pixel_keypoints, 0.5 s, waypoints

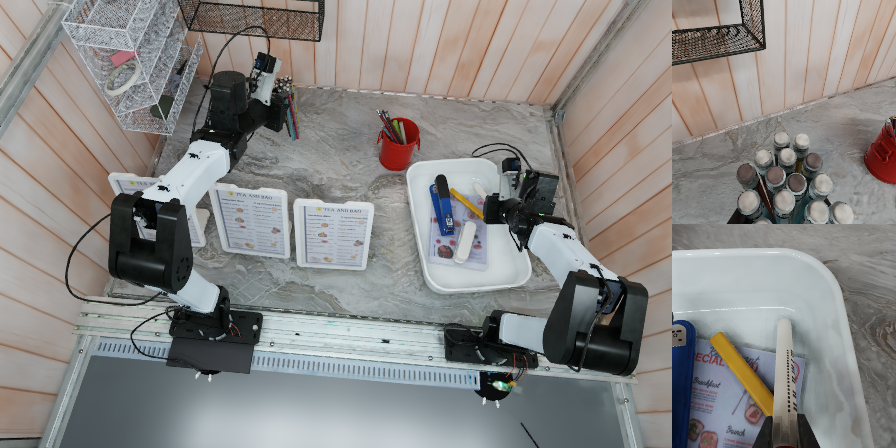R 381 -55 968, -2 -28 96, 100 -1 2, 14. L -116 -284 887, 47 -57 67, 87 45 -23, 31. Camera 921, 2 -46 -89

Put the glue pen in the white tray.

R677500513649479511658478511 L415341500452312504444307496
